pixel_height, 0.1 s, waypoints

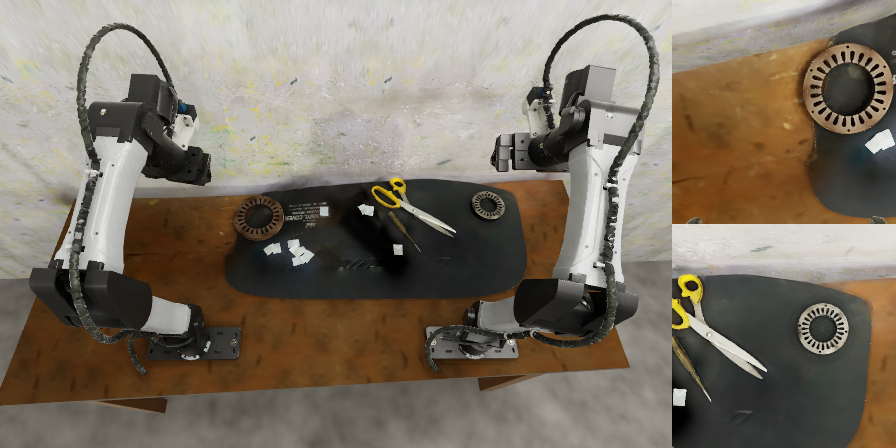R 365 586 478, -1 88 48, 100 1 1, 93. L -285 636 472, 4 94 33, 99 1 -15, 71. Camera 894, 1 87 49, 100 -2 0

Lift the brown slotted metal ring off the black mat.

L222185208491506503492
